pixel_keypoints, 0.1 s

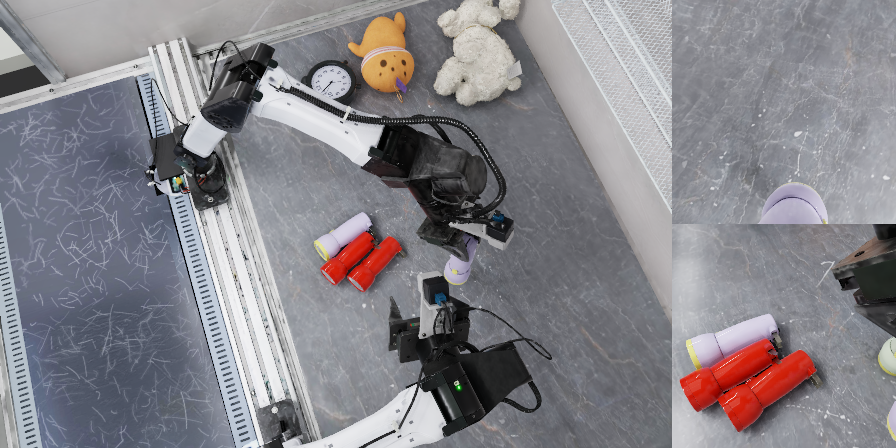R 126 119 849, -19 -62 76, 98 -16 11, 75. L 224 39 916, 54 64 55, -58 75 -31, 38. Camera 1051, 0 -31 -95

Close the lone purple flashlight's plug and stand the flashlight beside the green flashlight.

R599715498545630501606618503 L615491516636557538641543524
